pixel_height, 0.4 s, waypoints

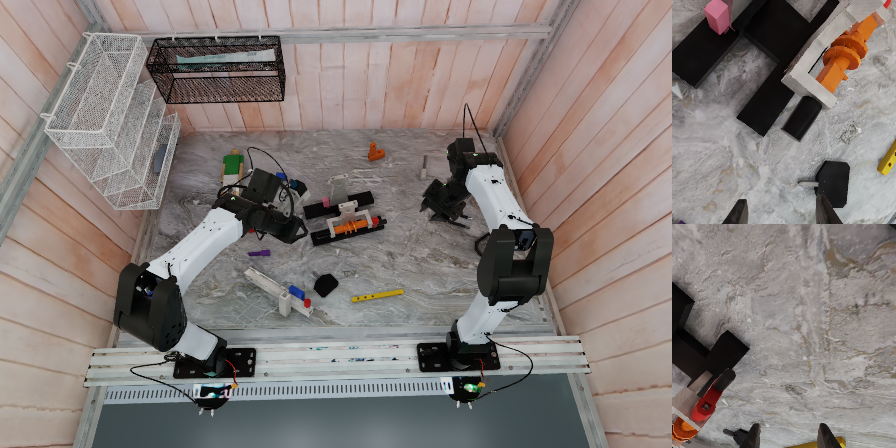R 238 837 502, -30 95 10, 77 30 -56, 32. L -105 825 446, 50 84 23, 75 -28 -60, 37. Camera 966, -1 87 49, 100 1 0

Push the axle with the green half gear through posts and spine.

R456215106525443472503 L284246116451451514501
